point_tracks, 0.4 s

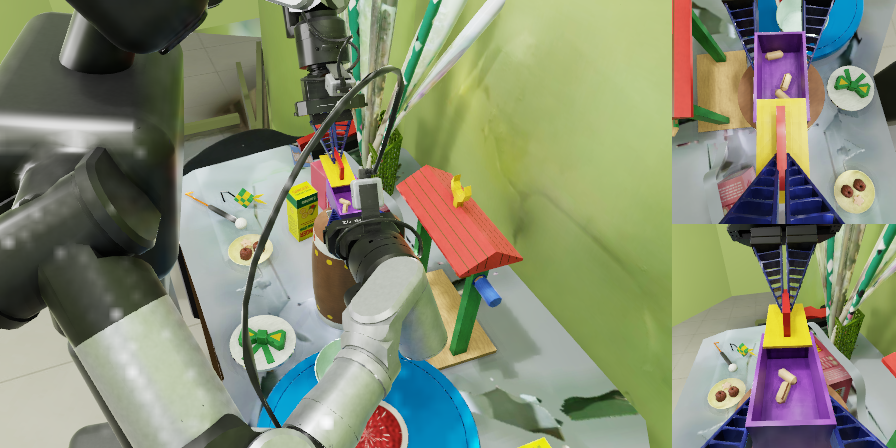R 25 -23 897, -24 -49 83, 97 -16 19, 52. L 0 -116 943, 13 98 15, -97 16 -19, 7. Camera 851, 0 -75 -67
0: (372.2, 248.3, 0.796)
1: (329.9, 213.5, 0.890)
2: (371.2, 206.9, 0.903)
10: (326.8, 88.9, 0.925)
11: (328.7, 159.3, 0.940)
12: (343.4, 157.2, 0.945)

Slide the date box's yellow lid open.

0: (372.4, 248.4, 0.796)
1: (342.1, 211.7, 0.894)
2: (359.8, 208.9, 0.900)
10: (324.0, 82.8, 0.941)
11: (327.7, 151.8, 0.956)
12: (338.5, 150.3, 0.960)
